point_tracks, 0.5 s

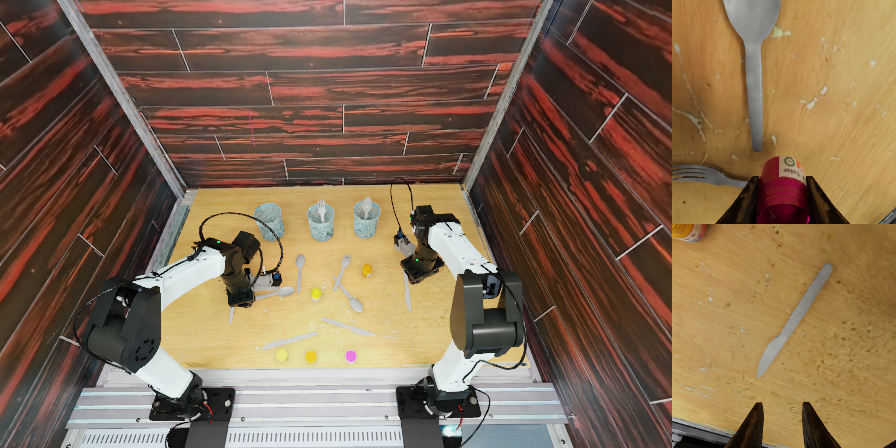R 232 158 870, 1 63 78, 88 -38 30, 28. L -262 223 882, 0 63 78, 28 75 -61, 32. Camera 881, -1 -62 -78
0: (425.2, 255.9, 0.777)
1: (409.4, 282.1, 0.863)
2: (422.6, 275.0, 0.877)
10: (236.2, 280.0, 0.789)
11: (247.7, 307.8, 0.867)
12: (246.1, 292.0, 0.898)

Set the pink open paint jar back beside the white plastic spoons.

0: (425.3, 255.8, 0.776)
1: (409.4, 282.1, 0.862)
2: (422.6, 274.9, 0.877)
10: (235.4, 280.6, 0.785)
11: (247.0, 308.0, 0.864)
12: (245.4, 293.1, 0.893)
